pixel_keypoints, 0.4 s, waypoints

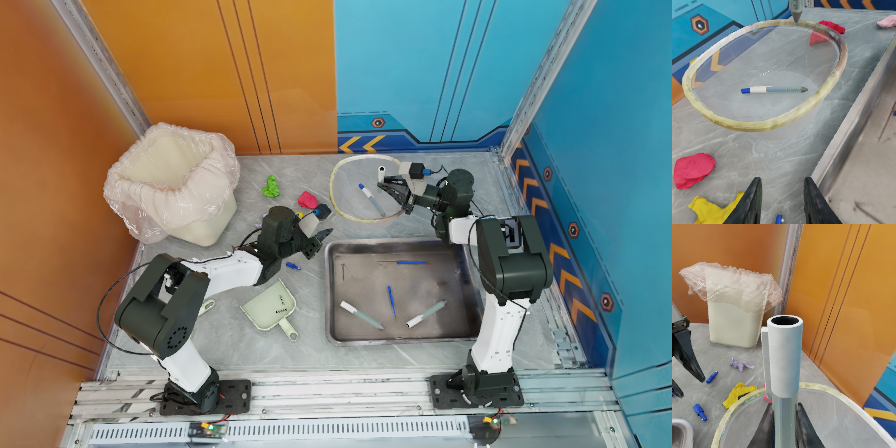R 119 -104 900, -93 -31 20, 36 -88 32, 14. L -28 9 937, 65 -29 71, 62 74 -27, 30. Camera 912, -2 -55 -84

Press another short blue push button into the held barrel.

R591465515544453518546443514 L446520535483530539473507548
